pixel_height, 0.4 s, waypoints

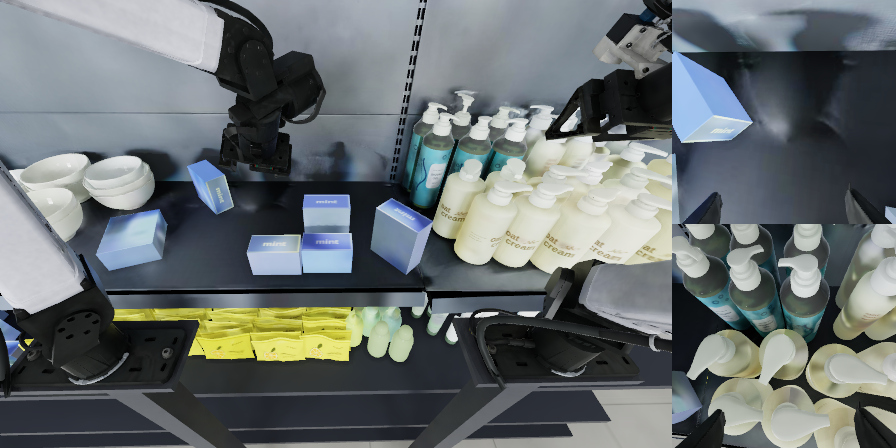R 355 160 385, -11 75 66, 99 7 9, 76. L -149 272 463, -27 80 53, 96 23 14, 71. Camera 404, 1 66 75, 100 -1 0

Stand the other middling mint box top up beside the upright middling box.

R579133244499501500499 L232166134526457494501
